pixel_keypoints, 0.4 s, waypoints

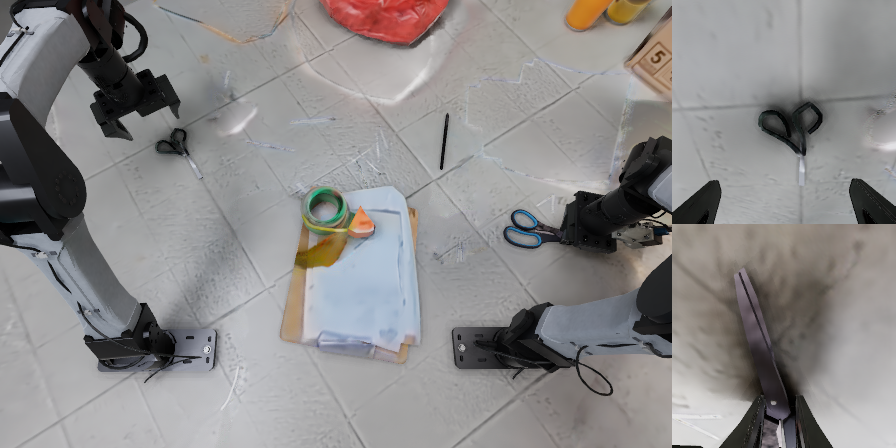R 443 22 721, 0 33 95, -22 92 -32, 24. L -351 -192 716, 1 32 95, 86 -49 16, 92. Camera 705, 0 -32 -95

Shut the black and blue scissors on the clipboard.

R777479471733501474733526477 L288284521348326519295368516
